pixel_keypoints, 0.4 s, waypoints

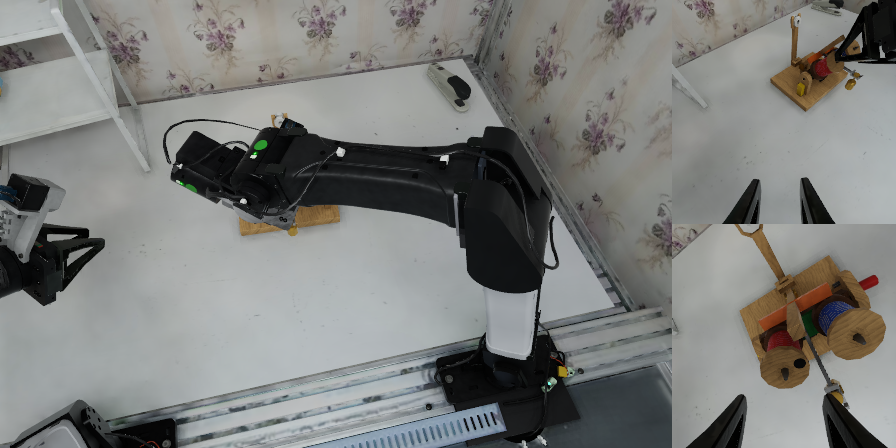R -109 -46 690, -9 -9 99, 92 38 11, 57. L -338 22 585, 46 -31 83, 84 46 -29, 29. Camera 712, 0 -54 -84

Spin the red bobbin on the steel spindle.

R429457502410437499456470503 L154578500266538499240511501
